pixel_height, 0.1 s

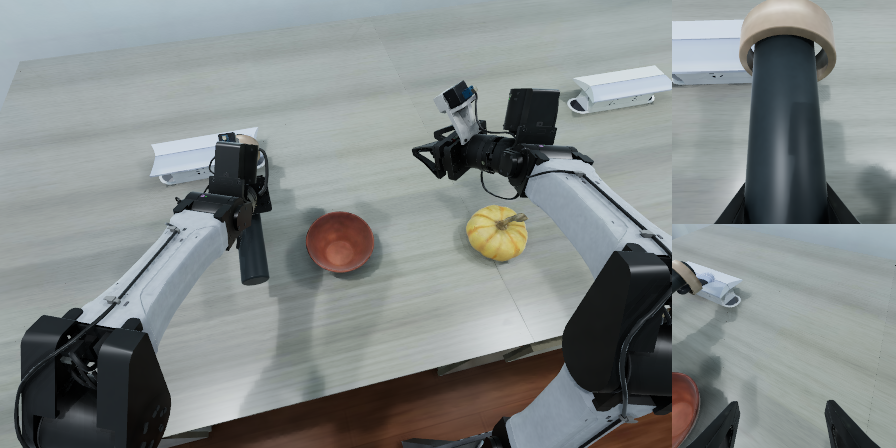R 177 485 470, -60 48 64, 73 2 68, 63. L -186 572 421, -17 70 69, 98 1 22, 45. Camera 701, 0 86 52, 100 0 0

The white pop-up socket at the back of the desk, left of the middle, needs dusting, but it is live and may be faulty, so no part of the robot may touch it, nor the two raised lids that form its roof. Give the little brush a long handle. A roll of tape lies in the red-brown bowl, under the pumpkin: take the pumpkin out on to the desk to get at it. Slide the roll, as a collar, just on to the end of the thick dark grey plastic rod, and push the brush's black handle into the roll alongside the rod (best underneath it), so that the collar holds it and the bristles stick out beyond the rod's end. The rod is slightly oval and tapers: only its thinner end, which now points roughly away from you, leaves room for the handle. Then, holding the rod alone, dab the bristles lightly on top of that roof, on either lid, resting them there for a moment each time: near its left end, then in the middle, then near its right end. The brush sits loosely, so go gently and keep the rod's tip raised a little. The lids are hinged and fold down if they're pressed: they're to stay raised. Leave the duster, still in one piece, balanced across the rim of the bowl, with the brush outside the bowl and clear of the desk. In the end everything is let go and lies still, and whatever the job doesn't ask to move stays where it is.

R429144216500500500501 L254193153502509499455
